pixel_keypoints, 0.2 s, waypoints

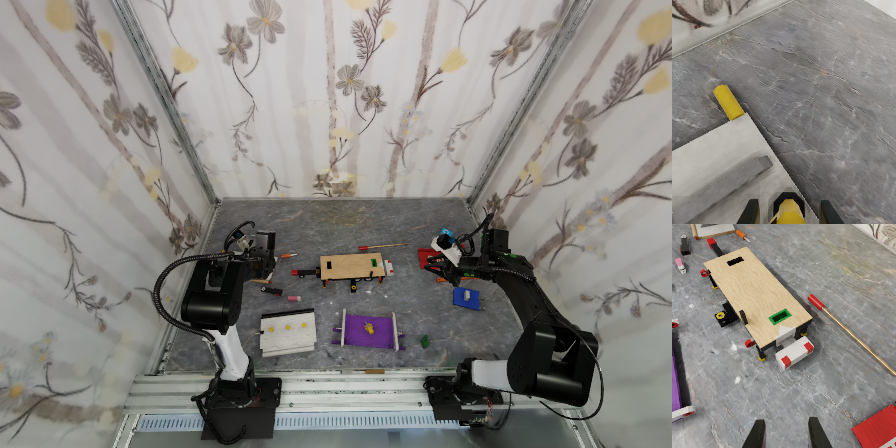R 286 123 834, -72 5 69, 49 -67 56, 24. L -315 105 1000, -53 -9 84, 69 -62 37, 33. Camera 893, 1 -64 -77

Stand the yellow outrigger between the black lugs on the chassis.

R635563500591566503595554497 L424552500419537498410548502
